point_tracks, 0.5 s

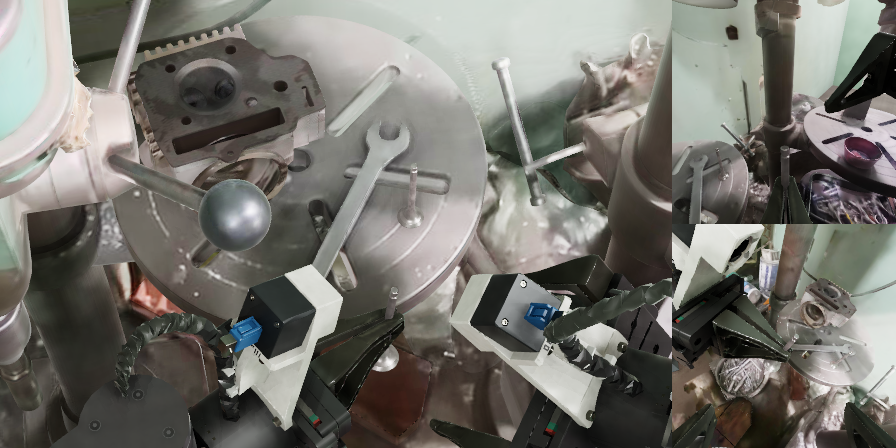R 86 78 820, -72 -18 67, 45 -85 26, 90. L 29 63 866, 78 -54 32, 63 64 -45, 4. Camera 1386, -1 -52 -86
0: (669.9, 415.8, 0.739)
1: (445.3, 445.6, 0.806)
2: (527.0, 276.8, 0.834)
10: (224.0, 444.0, 0.827)
11: (396.3, 340.8, 0.860)
12: (370.8, 314.1, 0.871)

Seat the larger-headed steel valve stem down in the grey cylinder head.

0: (675.4, 479.3, 0.755)
1: (454.8, 472.1, 0.827)
2: (519.6, 295.9, 0.809)
10: (223.0, 443.8, 0.829)
11: (387.3, 326.2, 0.859)
12: (379.5, 333.0, 0.878)
